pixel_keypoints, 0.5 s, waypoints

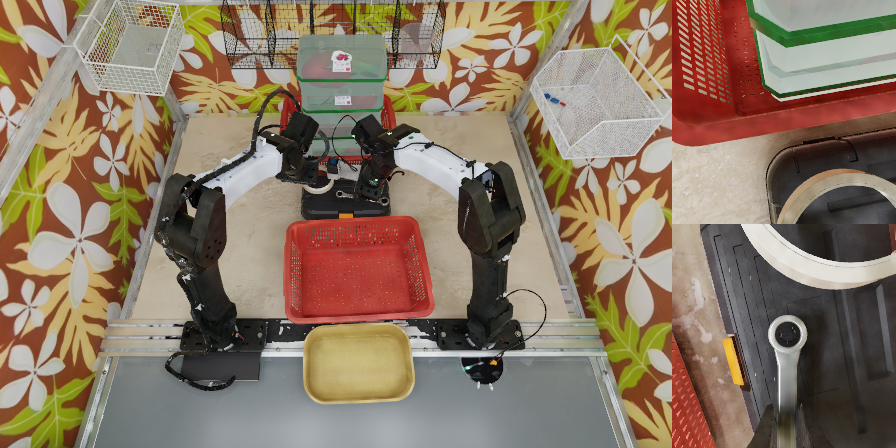R 60 -76 943, -31 40 86, 24 -85 48, 16. L -87 -132 956, 9 6 99, 99 14 -10, 10. Camera 887, -1 -49 -87

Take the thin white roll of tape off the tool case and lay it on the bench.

R601420494574461498576450491 L407440501426453501419451500
